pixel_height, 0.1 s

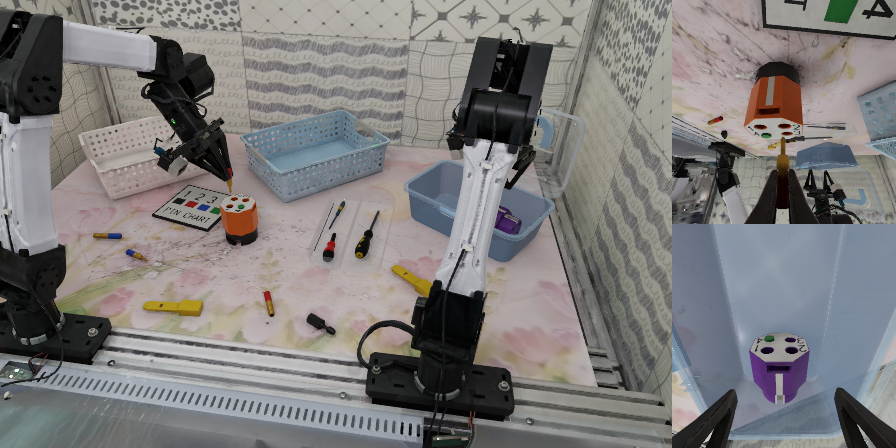R 308 537 846, 2 100 0, 69 -1 72, 83. L -210 501 854, 53 83 -19, 32 2 95, 10. Camera 638, 0 59 81, 100 0 0

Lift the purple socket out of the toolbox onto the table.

R496192100498500502500 L225173136500500500490
